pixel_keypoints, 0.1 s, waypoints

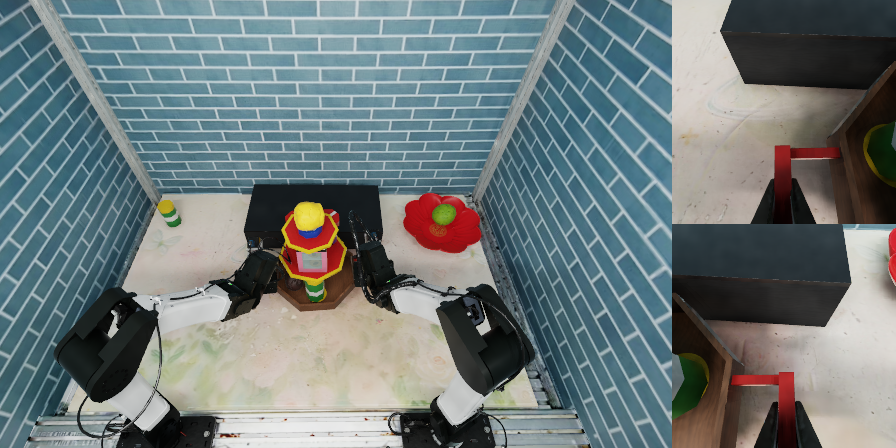R 92 114 949, -7 -16 99, 100 -6 6, 10. L -207 133 931, -6 -15 99, 100 -6 6, 10. Camera 890, 1 -64 -77

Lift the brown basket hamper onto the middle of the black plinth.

R540580501528560501535559500 L418591500429569500422570500
